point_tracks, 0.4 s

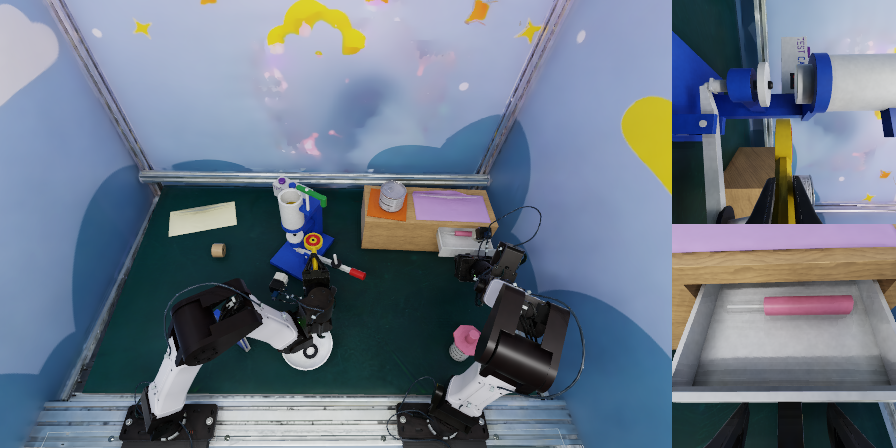R 375 102 944, 0 -23 97, 100 6 2, 56. L -59 93 878, -12 -76 64, 4 -65 -76, 13. Camera 880, 2 -63 -77
0: (485.8, 275.8, 0.827)
1: (454.0, 258.9, 0.943)
2: (480.4, 260.6, 0.945)
10: (317.8, 300.1, 0.801)
11: (313.7, 255.6, 0.865)
12: (313.9, 262.6, 0.890)

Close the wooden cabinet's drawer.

0: (483.1, 255.6, 0.852)
1: (453.2, 240.1, 0.968)
2: (479.5, 241.5, 0.968)
10: (317.8, 300.1, 0.801)
11: (313.8, 257.0, 0.870)
12: (313.9, 261.2, 0.885)
